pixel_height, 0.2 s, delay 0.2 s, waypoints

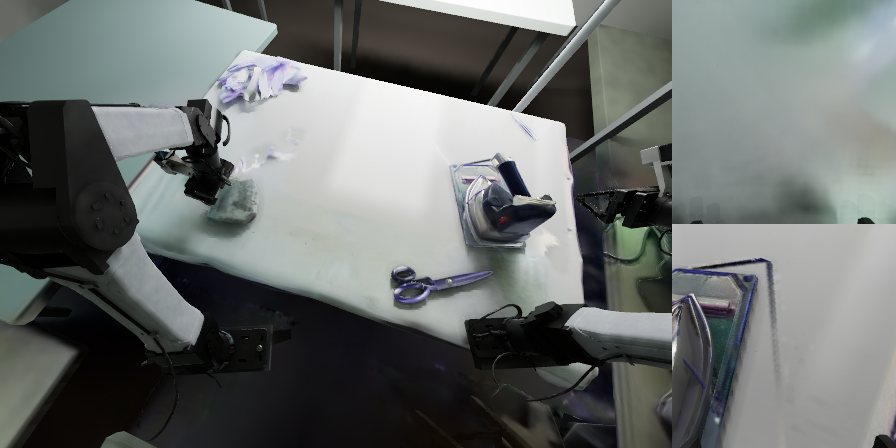R 568 426 249, -19 71 68, 98 11 16, 80. L -312 541 323, -31 95 5, 25 4 97, 70. Camera 562, 2 92 39, 100 -2 0

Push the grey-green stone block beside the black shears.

R562205061526483497499 L248199022499503486501
